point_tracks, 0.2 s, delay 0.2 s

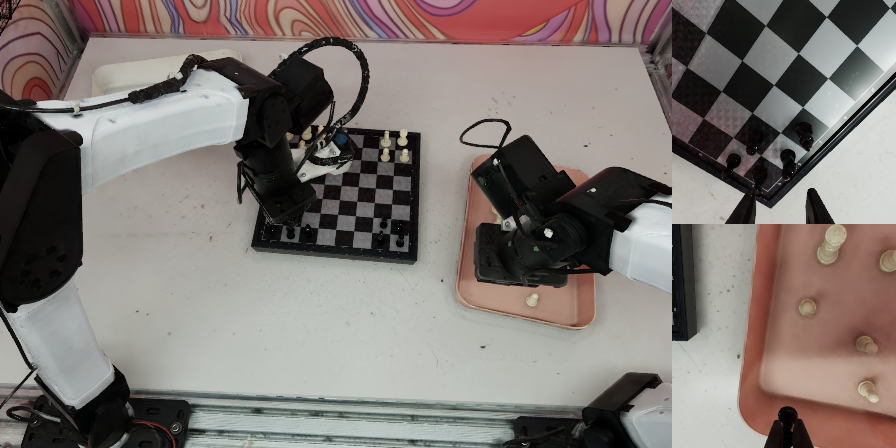R 210 56 689, -3 25 97, 99 10 1, 7. L -69 -16 754, 9 46 88, 53 72 -44, 26. Camera 708, -1 -53 -85
0: (534.1, 248.5, 0.573)
1: (487.3, 266.2, 0.689)
2: (507.9, 268.4, 0.690)
10: (270.8, 165.0, 0.648)
11: (295.6, 224.5, 0.743)
12: (279.4, 201.0, 0.764)

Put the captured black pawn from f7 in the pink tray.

0: (541.8, 256.3, 0.580)
1: (496.1, 273.1, 0.696)
2: (511.2, 274.5, 0.697)
10: (270.0, 167.4, 0.648)
11: (292.5, 228.1, 0.743)
12: (276.9, 204.8, 0.763)
